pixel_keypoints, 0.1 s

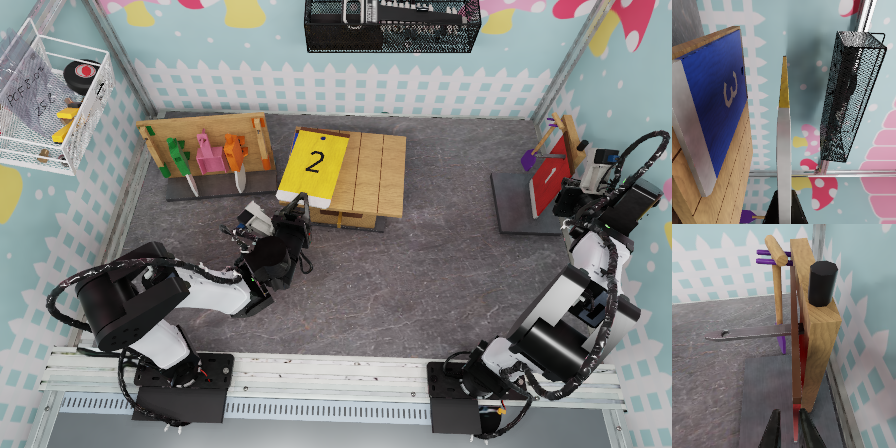R 494 -86 870, 8 -57 82, 99 11 -2, 12. L -70 -53 856, 23 -86 45, -4 -47 -88, 4. Camera 922, 0 -48 -87

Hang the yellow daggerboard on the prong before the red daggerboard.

R749488484715438483726442488 L465522495489446491491453485
